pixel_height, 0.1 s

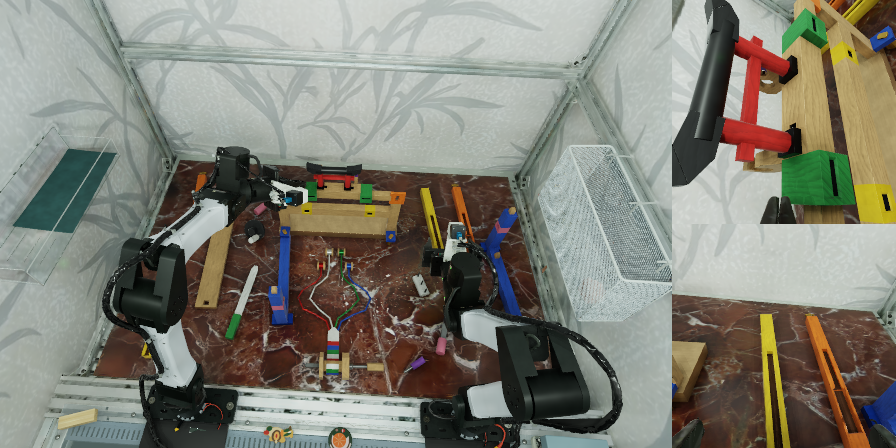R 288 836 526, 12 29 95, 99 -10 -9, 92. L -83 748 641, 82 36 45, -3 81 -59, 0. Camera 967, 0 82 57, 100 0 0

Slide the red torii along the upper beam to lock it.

R449243131 L306183223501502499500
